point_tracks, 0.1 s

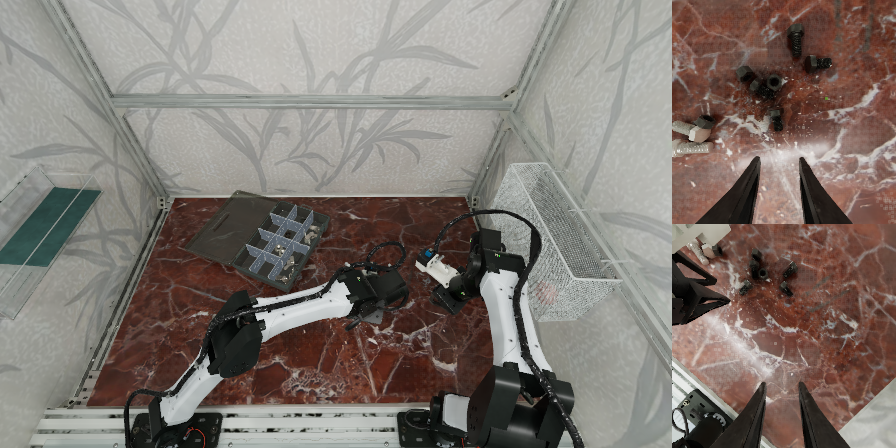R 248 178 805, -26 39 88, 72 -53 45, 31. L 72 227 881, 8 30 95, 97 18 -14, 37. Camera 888, 0 -64 -77
0: (467.6, 285.9, 0.699)
1: (431.2, 303.3, 0.794)
2: (443.3, 290.2, 0.817)
10: (362.6, 306.0, 0.767)
11: (373.2, 310.8, 0.877)
12: (352.4, 306.3, 0.885)

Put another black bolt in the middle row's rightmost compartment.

0: (467.6, 285.8, 0.699)
1: (431.2, 303.3, 0.794)
2: (443.2, 290.1, 0.817)
10: (362.1, 301.9, 0.778)
11: (373.3, 306.1, 0.888)
12: (352.3, 302.1, 0.896)
